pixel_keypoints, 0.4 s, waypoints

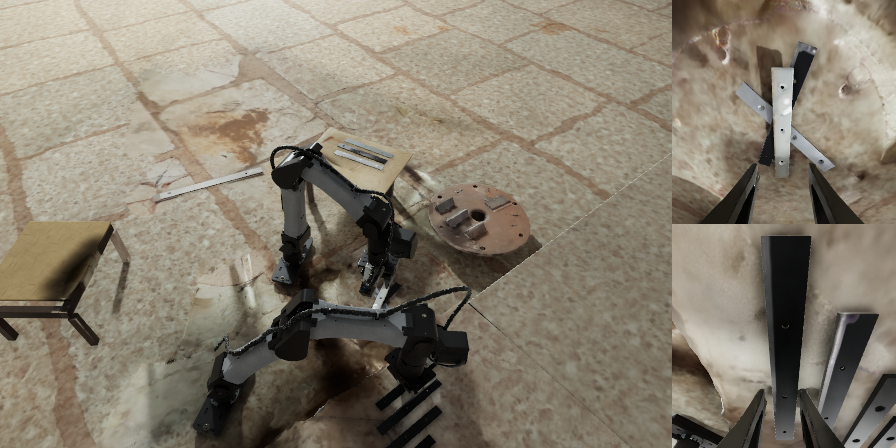R 160 369 1028, -2 69 72, 61 58 -53, 32. L 124 167 1265, 8 76 64, -92 -19 35, 45. Camera 1112, 0 -69 -72

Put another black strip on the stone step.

R576701500560722502577752498 L543550511535591509554598511
